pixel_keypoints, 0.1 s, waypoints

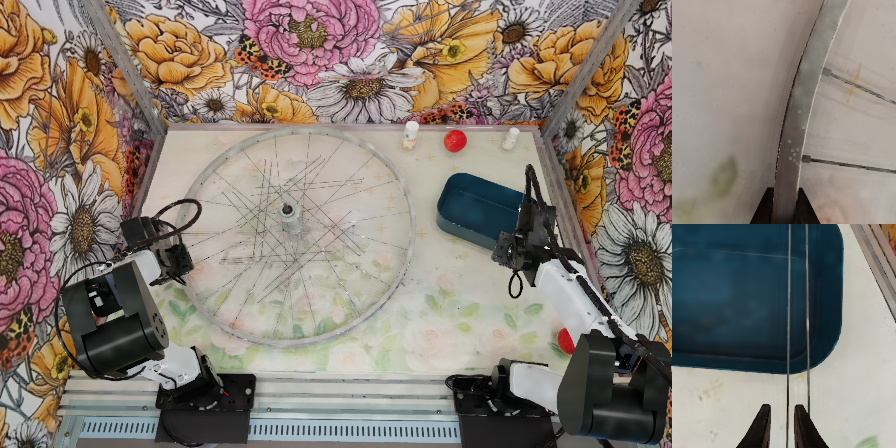R 400 60 926, 22 -2 98, 92 33 -20, 17. L -383 97 999, -6 7 100, 92 -38 8, 13. Camera 928, -1 -51 -86

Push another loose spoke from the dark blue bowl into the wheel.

R687547500666534501685545499 L325557499345551499335557498
